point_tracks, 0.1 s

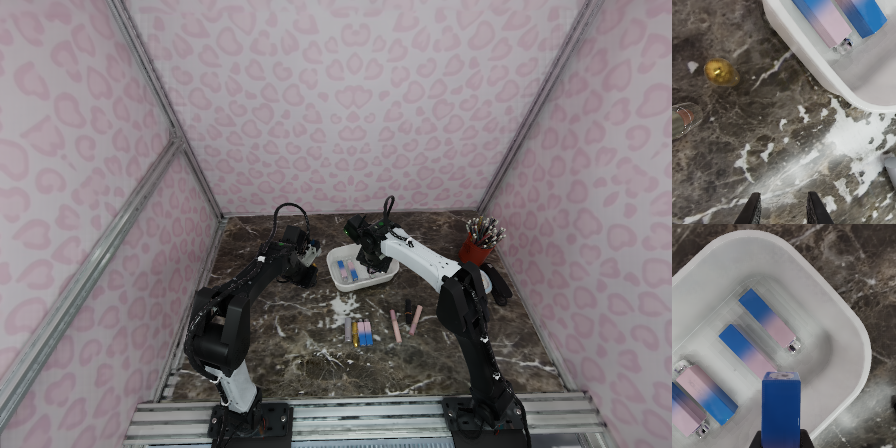R 134 135 917, 17 40 90, 88 35 -32, 19. L -84 188 891, 32 48 82, 86 21 -46, 27. Camera 893, -1 -66 -75
0: (374.3, 253.3, 0.809)
1: (370.5, 262.1, 0.923)
2: (381.4, 266.7, 0.910)
10: (293.9, 268.9, 0.793)
11: (316.2, 284.0, 0.880)
12: (304.3, 279.6, 0.902)

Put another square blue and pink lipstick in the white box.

0: (379.3, 245.7, 0.866)
1: (375.6, 254.5, 0.980)
2: (384.5, 258.4, 0.969)
10: (314.8, 285.6, 0.766)
11: (331.6, 303.6, 0.851)
12: (317.2, 303.5, 0.860)
